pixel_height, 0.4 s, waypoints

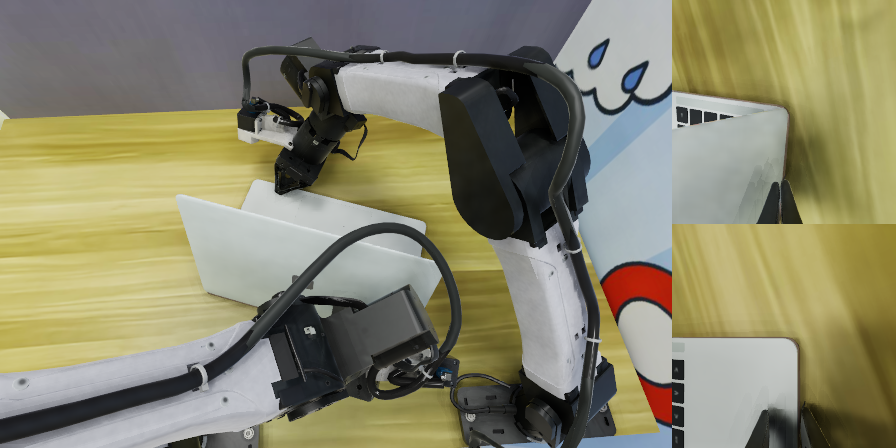R -73 572 357, -50 85 -16, 25 32 91, 18. L 60 543 96, 33 91 24, -17 31 -93, 0. Camera 590, 3 90 44, 100 -3 0

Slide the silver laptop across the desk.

R272174023507496508499 L369341048
